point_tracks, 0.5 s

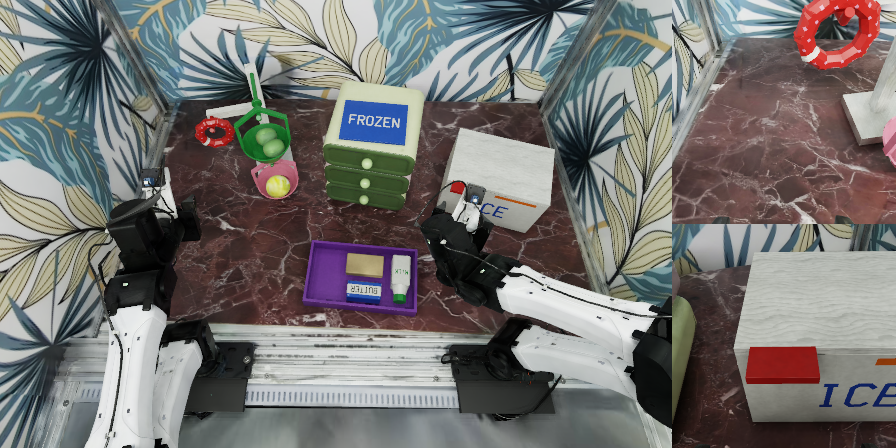R 262 -26 795, 30 -61 73, 95 27 -17, 64. L -311 -43 752, -9 -58 81, 100 -8 5, 44. Camera 844, -2 -48 -88
0: (456.1, 249.1, 0.707)
1: (440.3, 206.3, 0.802)
2: (480.4, 216.9, 0.788)
10: (162.7, 239.7, 0.655)
11: (196.2, 201.4, 0.754)
12: (163.5, 203.7, 0.751)

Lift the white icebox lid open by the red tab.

0: (456.1, 249.6, 0.707)
1: (440.3, 206.4, 0.801)
2: (481.1, 217.4, 0.787)
10: (147.6, 237.3, 0.652)
11: (185.7, 202.4, 0.755)
12: (152.7, 204.5, 0.753)
